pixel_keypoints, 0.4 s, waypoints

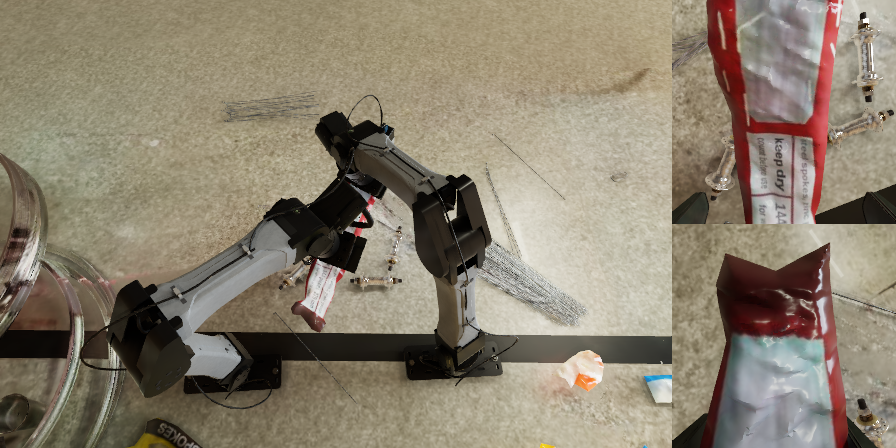R 83 -101 956, 30 11 95, 84 45 -31, 68. L -8 46 823, 16 15 98, 92 33 -20, 92. Camera 922, -1 -46 -89

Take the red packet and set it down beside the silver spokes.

R607396511594412504614420522 L524504541553537536499512531
